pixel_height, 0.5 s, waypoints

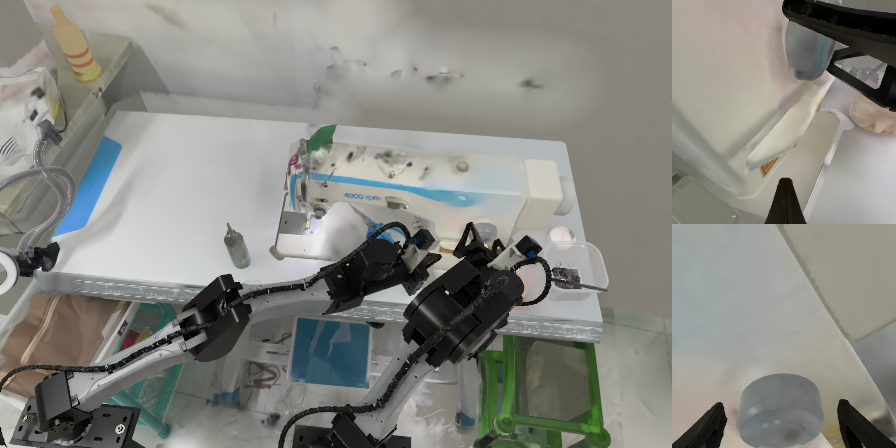R 299 857 555, 10 4 99, 80 59 -11, 79. L 213 928 546, 88 23 43, 44 1 -90, 0. Camera 931, 0 83 56, 100 0 0

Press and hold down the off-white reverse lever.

R484237075500500500499 L428254037498500501500
